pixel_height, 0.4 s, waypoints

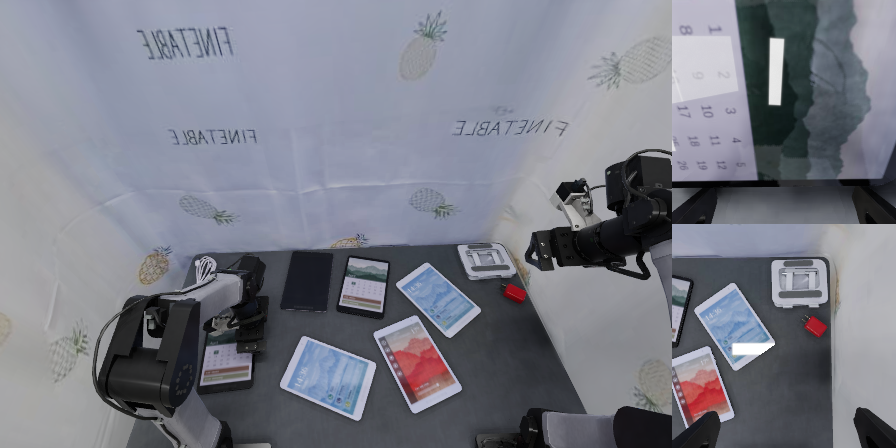R 398 498 361, -2 89 45, 100 0 4, 92. L -227 797 345, 1 100 0, -9 0 100, 92. Camera 812, -2 74 67, 100 3 0

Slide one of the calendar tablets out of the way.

R555255313 L242332016499474502500
